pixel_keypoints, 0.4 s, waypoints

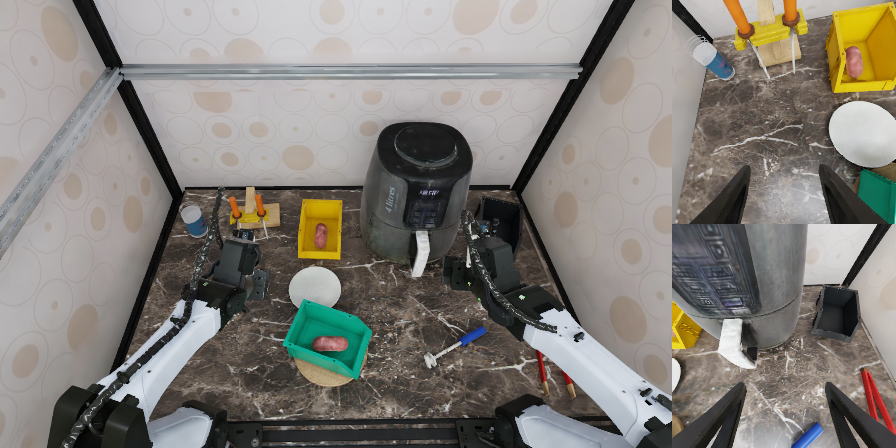R 292 88 823, 5 -22 97, 100 4 -4, 82. L -209 122 842, -11 -3 99, 99 12 11, 70. Camera 884, 1 -63 -78

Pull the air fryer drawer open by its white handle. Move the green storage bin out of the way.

R611562514575544512613545518 L430590462452625438423614457
